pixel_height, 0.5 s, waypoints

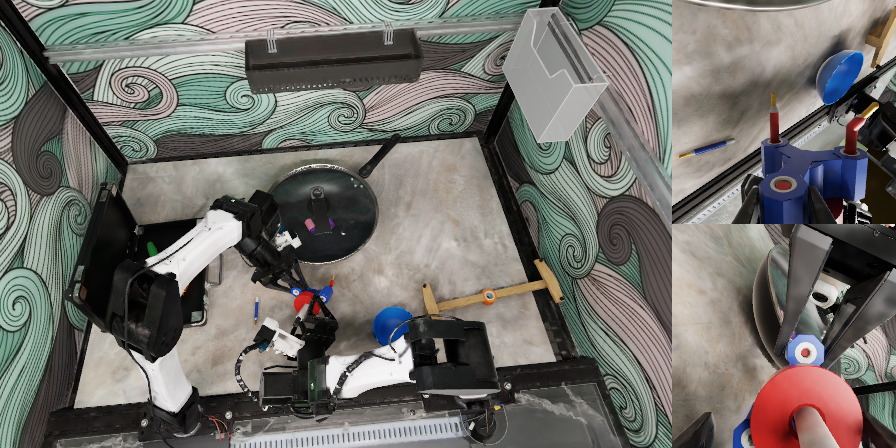R -83 839 283, -13 27 96, 47 -83 30, 85. L -105 830 339, 60 72 -36, 78 -62 8, 26. Camera 968, -2 86 52, 100 3 0

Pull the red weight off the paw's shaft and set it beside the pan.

R306308138499500506501 L298287138500500500474
